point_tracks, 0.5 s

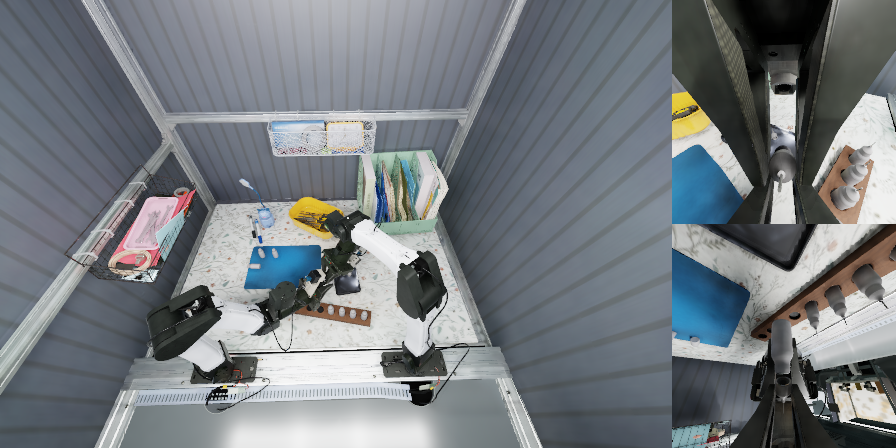R -31 181 794, -44 79 43, 58 61 -53, 15. L -28 209 832, 78 -29 55, 59 62 -51, 19. Camera 892, -1 -63 -77
0: (343.0, 251.7, 0.742)
1: (323.8, 274.4, 0.803)
2: (329.7, 282.1, 0.785)
10: (298.2, 299.8, 0.765)
11: (331.3, 288.1, 0.822)
12: (324.8, 279.6, 0.842)

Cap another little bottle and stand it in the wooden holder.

0: (343.8, 251.5, 0.746)
1: (327.7, 274.0, 0.814)
2: (332.6, 280.3, 0.798)
10: (298.2, 299.4, 0.764)
11: (331.1, 287.1, 0.820)
12: (325.4, 279.6, 0.838)
